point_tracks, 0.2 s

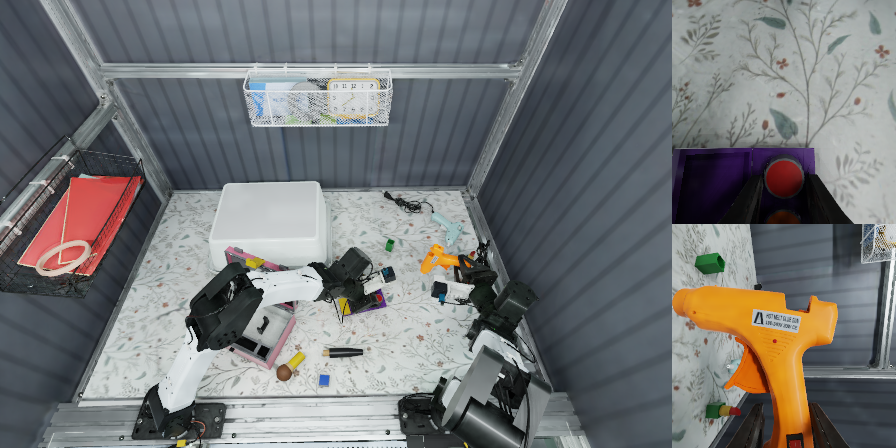R 323 103 828, -21 -64 74, 9 -76 -64, 29. L 111 214 919, 62 38 68, 23 74 -63, 31. Camera 867, -1 -64 -77
0: (486.3, 301.7, 0.740)
1: (457.6, 270.0, 0.844)
2: (464.0, 257.0, 0.812)
10: (349.7, 288.1, 0.837)
11: (377.2, 306.4, 0.903)
12: (371.8, 290.6, 0.934)

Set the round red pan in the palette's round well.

0: (486.2, 301.7, 0.740)
1: (459.3, 266.3, 0.835)
2: (461.9, 261.0, 0.822)
10: (348.8, 288.7, 0.835)
11: (376.4, 308.7, 0.899)
12: (369.6, 289.4, 0.938)
